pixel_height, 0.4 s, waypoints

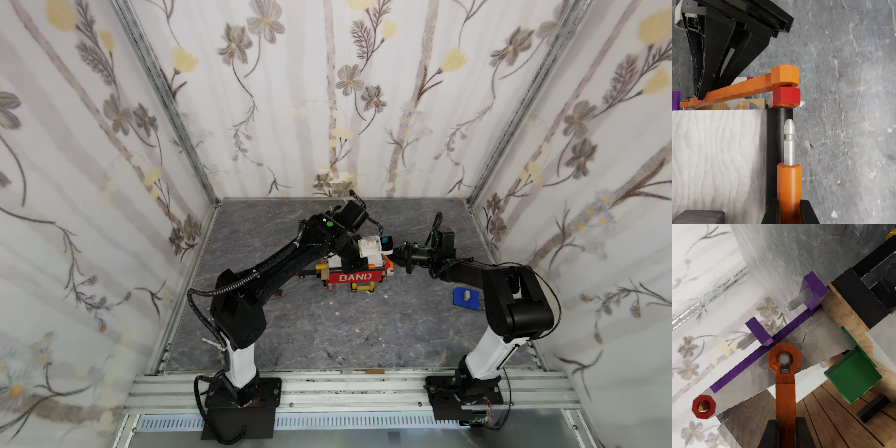R 177 766 508, -90 30 32, 5 79 -61, 11. L 92 694 420, 50 86 9, 7 6 -100, 12. Camera 893, 1 77 64, 100 -1 0

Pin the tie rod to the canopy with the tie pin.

R386254127500500500489 L366265195499500501488
